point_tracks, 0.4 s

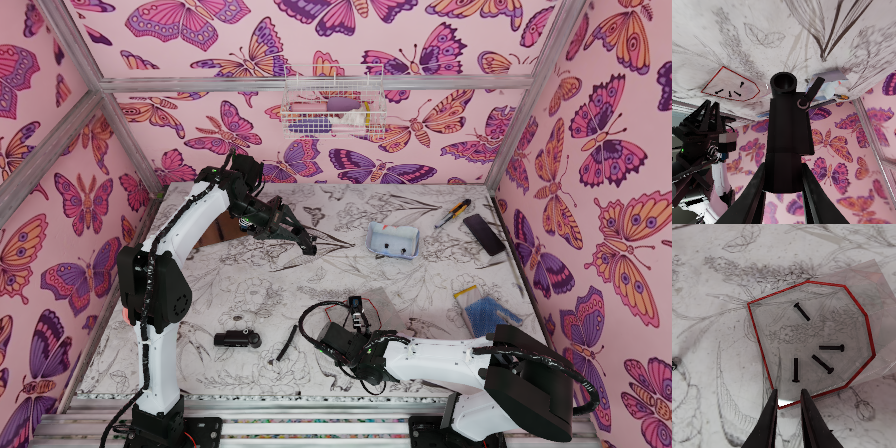R 38 281 849, -10 9 99, 99 -4 10, 19. L -98 22 862, 77 45 46, 22 -86 46, 30. Camera 884, -1 -62 -78
0: (359.9, 354.2, 0.730)
1: (343.8, 340.8, 0.847)
2: (359.7, 339.7, 0.851)
10: (253.4, 210.2, 0.807)
11: (298.9, 224.1, 0.874)
12: (293.3, 241.9, 0.851)

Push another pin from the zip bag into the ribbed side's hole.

0: (359.6, 352.8, 0.733)
1: (345.0, 338.0, 0.851)
2: (360.5, 337.2, 0.854)
10: (253.4, 209.8, 0.808)
11: (296.9, 229.1, 0.869)
12: (294.7, 236.2, 0.860)
